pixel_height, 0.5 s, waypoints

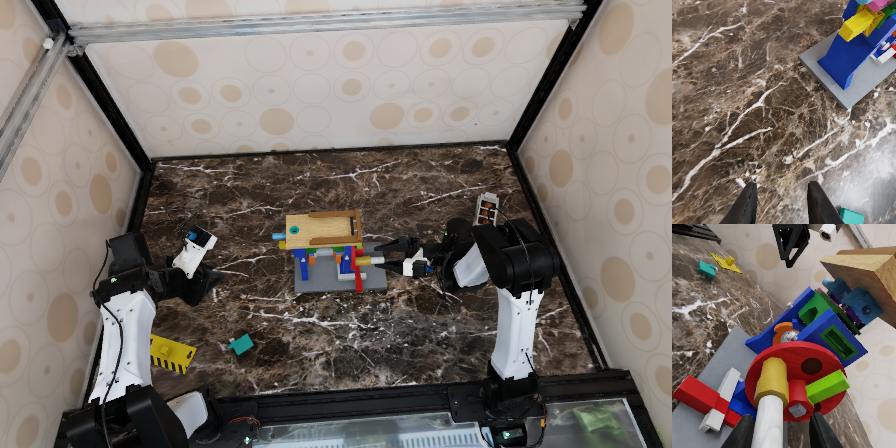R 105 838 445, -100 3 -3, -4 -71 71, 34. L -267 774 371, 45 72 53, 82 -9 -57, 33. Camera 927, 0 84 54, 100 0 0

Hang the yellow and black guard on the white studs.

R397262104487515498501 L173321086423473543511
